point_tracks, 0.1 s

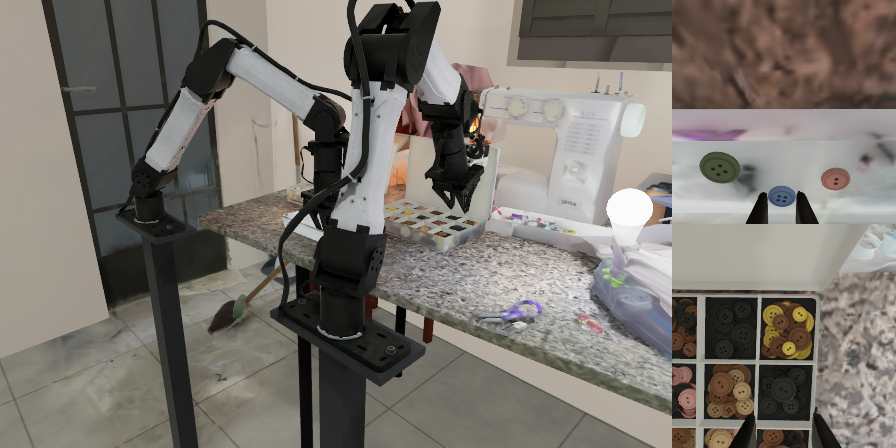R 257 -40 980, 28 76 59, 70 25 -66, 29. L -22 21 1003, -2 93 36, 70 27 -66, 14. Camera 391, 0 -94 -35
0: (450.6, 157.0, 0.909)
1: (448.5, 202.5, 0.996)
2: (468.9, 207.8, 0.964)
10: (326.8, 179.7, 0.960)
11: (331.4, 236.1, 0.992)
12: (320.5, 231.6, 1.014)

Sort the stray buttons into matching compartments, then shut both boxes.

0: (450.5, 157.1, 0.909)
1: (448.6, 202.6, 0.996)
2: (468.6, 207.9, 0.964)
10: (324.6, 164.7, 0.950)
11: (332.9, 221.7, 0.981)
12: (323.2, 218.8, 1.001)
